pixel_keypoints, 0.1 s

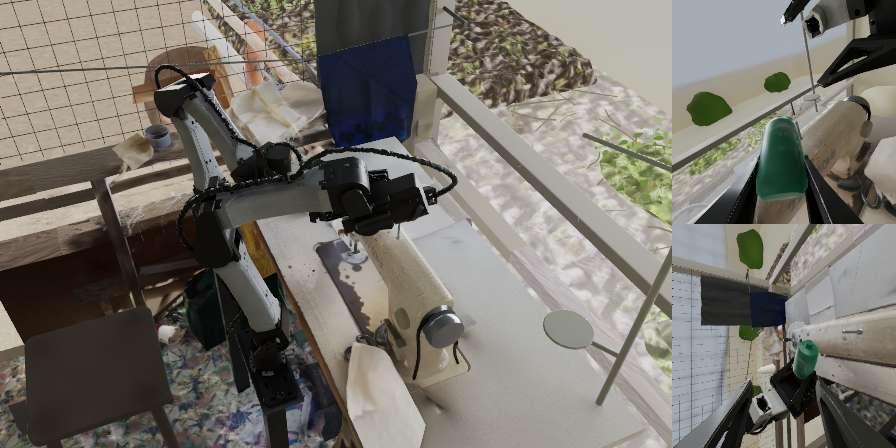R 78 -60 1196, 15 -28 95, 14 96 26, 65. L 41 -45 1303, 96 17 -20, -25 82 -51, 41. Camera 1100, 0 -75 -66

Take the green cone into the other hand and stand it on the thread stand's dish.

R534477500537419499543487501 L469439501518468493526435490
